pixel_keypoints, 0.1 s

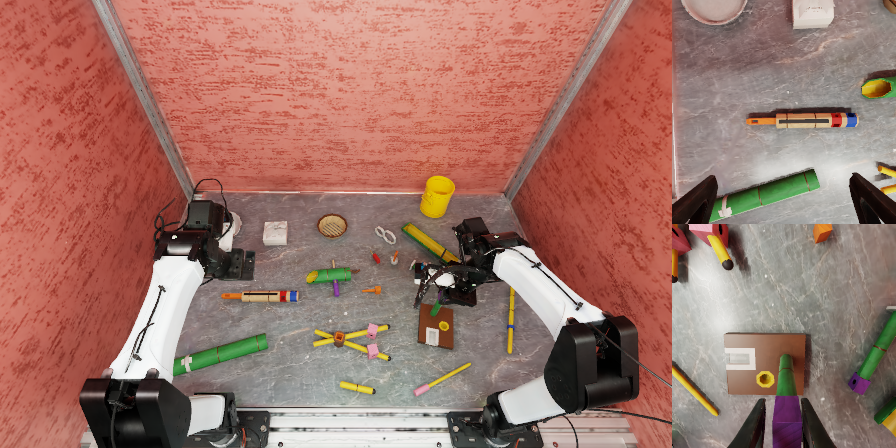R 270 184 837, -26 57 78, 20 -76 62, 22. L -250 108 785, -1 28 96, 100 1 1, 94. Camera 883, 1 -63 -77

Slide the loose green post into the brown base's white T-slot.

R634577503607618505607600499 L377554500419568500371568500
